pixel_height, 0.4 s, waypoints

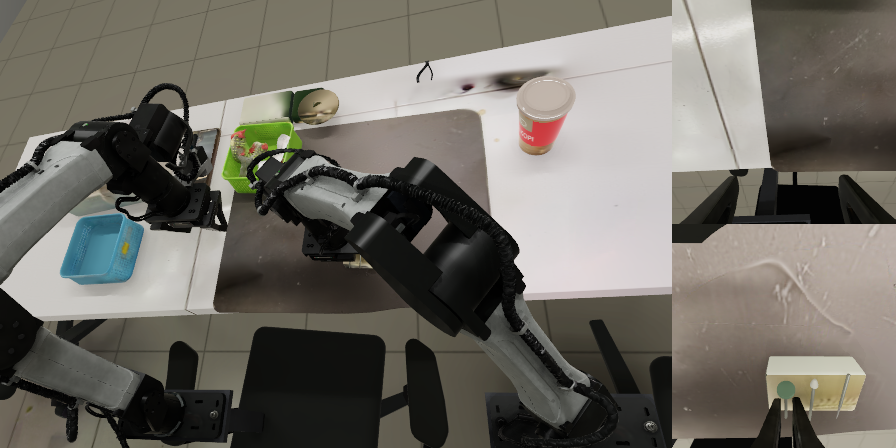R -175 680 294, 1 100 -1, 99 -1 -10, 9. L -417 596 345, 0 100 -1, 99 0 -10, 69. Camera 717, -25 86 45, 96 28 0

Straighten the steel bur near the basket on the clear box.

R345250063500499500501 L204226121500500500501
